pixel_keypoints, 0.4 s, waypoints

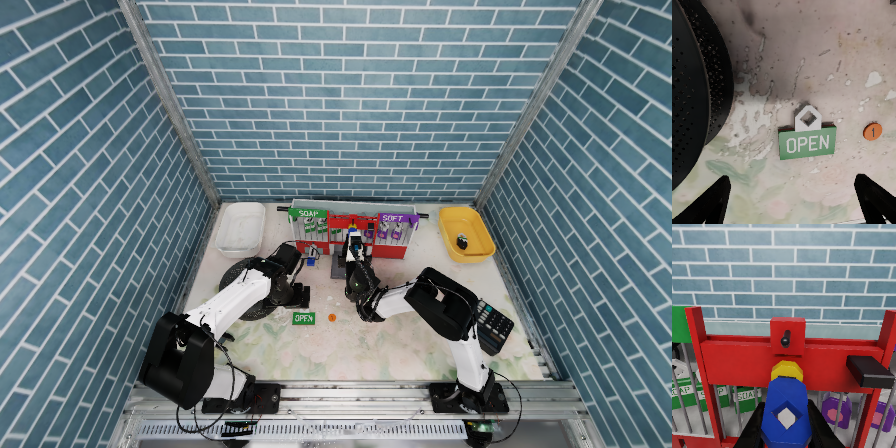R 53 44 891, -3 -83 55, 100 -3 1, 28. L -134 241 850, 13 53 84, 99 -6 -12, 91. Camera 893, 1 -64 -77

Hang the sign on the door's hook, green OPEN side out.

R515566480513518496519518496 L445598499475617499437619500
